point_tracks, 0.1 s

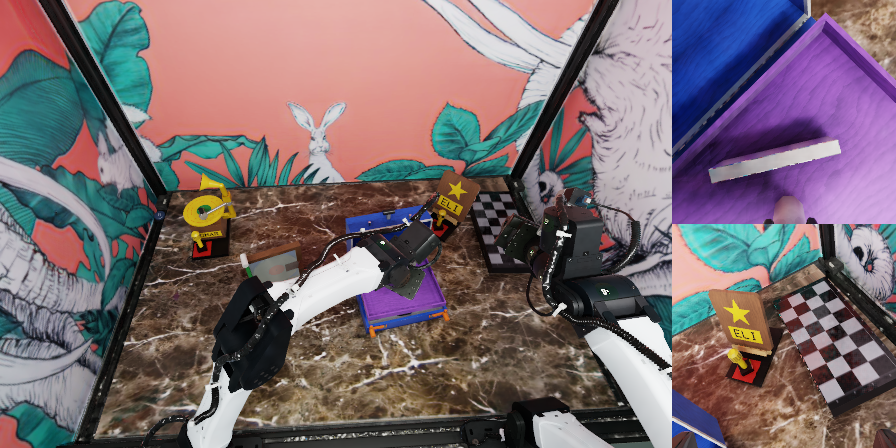R 368 14 676, 23 -35 91, 90 43 -7, 77. L 149 128 811, 26 25 93, 84 42 -35, 16. Camera 827, -1 -63 -78
0: (547.0, 258.9, 0.567)
1: (503.8, 220.4, 0.679)
2: (551.4, 242.0, 0.673)
10: (395.2, 273.0, 0.699)
11: (407.8, 283.2, 0.804)
12: (393.8, 275.8, 0.817)

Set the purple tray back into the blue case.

0: (547.0, 258.8, 0.567)
1: (503.7, 220.3, 0.679)
2: (551.4, 242.0, 0.673)
10: (396.3, 271.6, 0.708)
11: (406.2, 279.4, 0.816)
12: (398.4, 275.4, 0.823)
